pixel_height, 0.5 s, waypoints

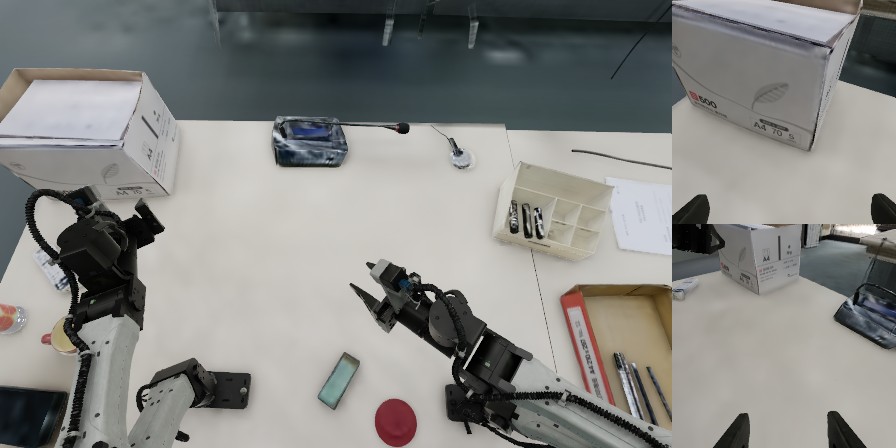R 51 614 149, -74 27 61, 63 0 77, 46. L -431 619 280, -42 40 82, 89 0 46, 93. Camera 835, 0 92 38, 100 0 0

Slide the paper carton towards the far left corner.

done
